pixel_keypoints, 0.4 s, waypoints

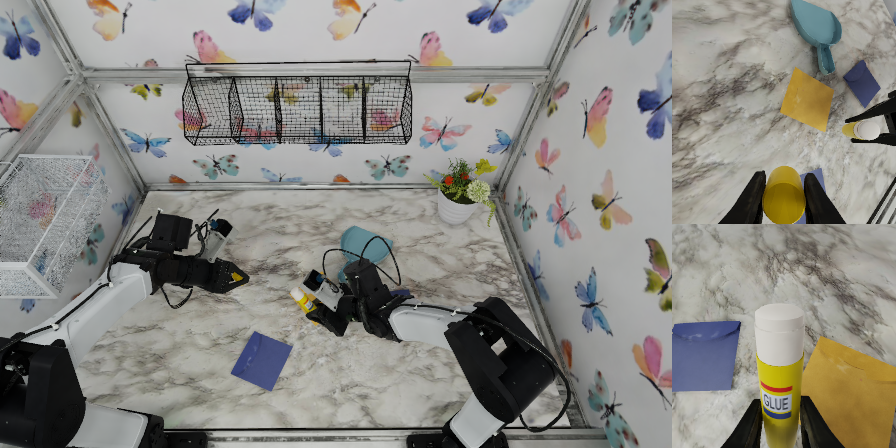R -52 198 869, -76 17 63, 38 -67 64, 24. L -215 118 841, 61 20 77, 76 12 -63, 25. Camera 876, 0 -64 -77

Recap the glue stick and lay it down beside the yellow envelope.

R519626500476633509480623491 L376566489430579479426578463
